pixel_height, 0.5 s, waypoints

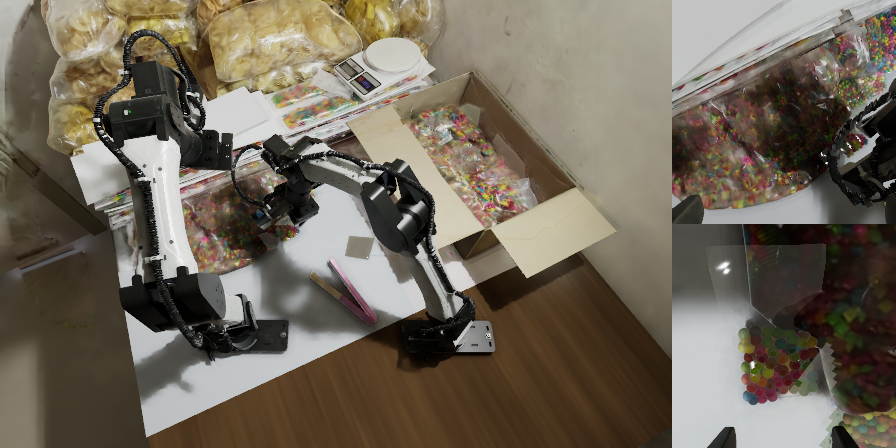R -121 839 483, -22 98 -5, -59 -9 81, 50. L -264 590 474, 0 89 46, 100 1 -1, 94. Camera 896, -1 88 48, 100 1 0

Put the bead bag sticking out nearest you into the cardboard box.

R290222046496495498501 L205158306
